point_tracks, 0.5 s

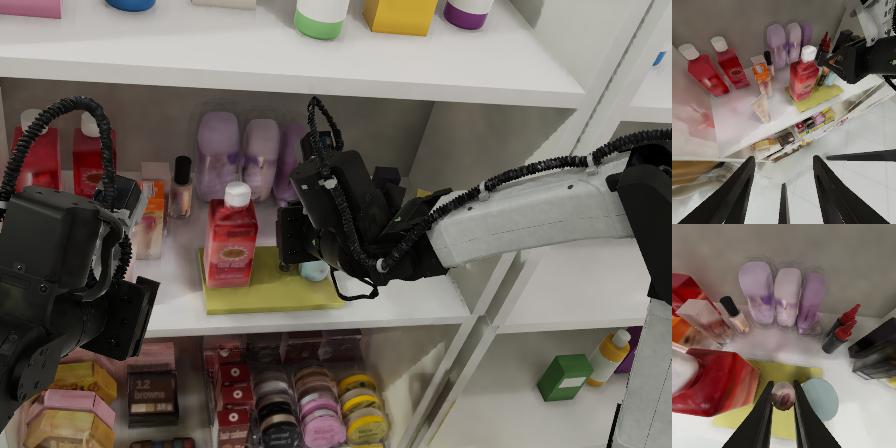R -49 -5 892, -41 -17 90, 91 -10 39, 19. L -208 63 677, 6 -7 100, 95 30 -4, 59. Camera 703, 21 -73 -66
0: (335.4, 238.0, 0.784)
1: (281.8, 221.2, 0.884)
2: (311.2, 218.1, 0.900)
10: (60.6, 315.4, 0.557)
11: (156.3, 302.8, 0.675)
12: (77.9, 277.4, 0.678)

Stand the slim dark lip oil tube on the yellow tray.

0: (334.0, 242.8, 0.796)
1: (288.0, 225.2, 0.900)
2: (302.7, 223.4, 0.907)
10: (60.6, 314.7, 0.557)
11: (157.0, 302.5, 0.675)
12: (77.4, 276.7, 0.678)
